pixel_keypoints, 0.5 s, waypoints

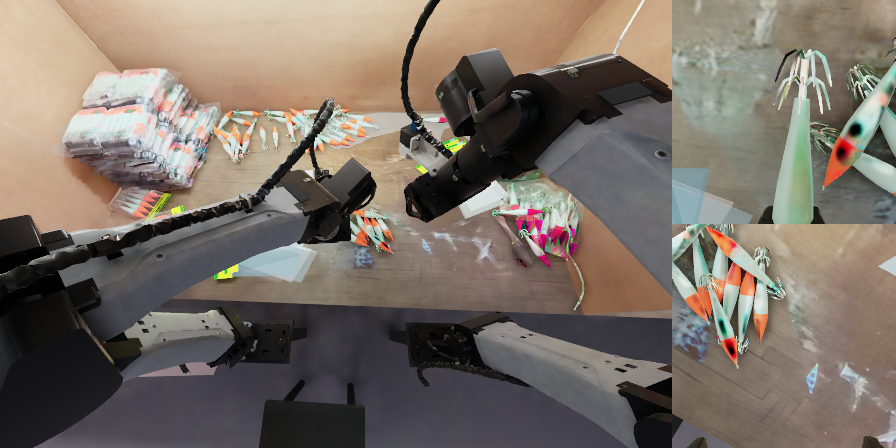R 165 -40 428, -8 25 97, 86 -48 19, 69. L -21 14 540, 1 12 99, 100 -6 -1, 15. Camera 568, -4 -40 -91

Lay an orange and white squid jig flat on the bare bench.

R568454669541513618562479618 L406456557432476543424476545
